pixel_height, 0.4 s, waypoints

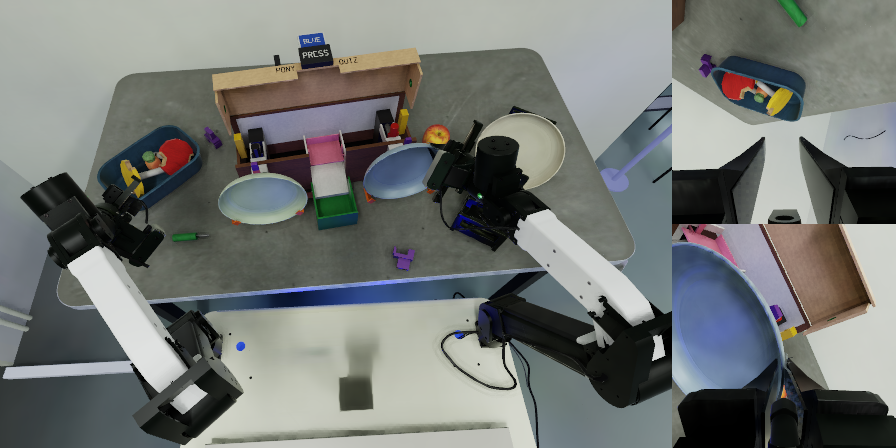R 196 603 500, -39 39 83, 37 -77 53, 4. L -416 596 351, -30 71 64, -63 36 -69, 30. Camera 819, -1 88 47, 100 1 0

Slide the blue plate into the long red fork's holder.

R432152202500499499496 L118209223500500500499
